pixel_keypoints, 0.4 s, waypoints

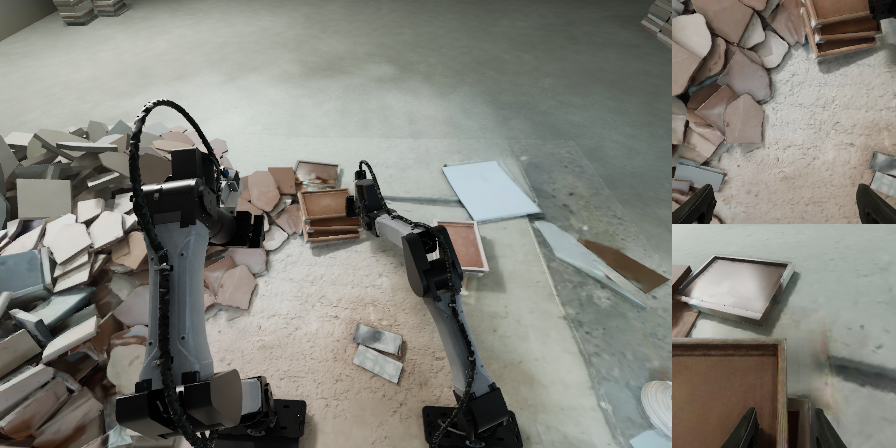R 61 -82 1067, -24 -31 92, 97 -9 22, 38. L -199 26 639, 7 21 98, 100 1 -7, 93. Camera 824, -2 -64 -77

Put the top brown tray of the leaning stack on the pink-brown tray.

R528481511507469509527467512 L378500500
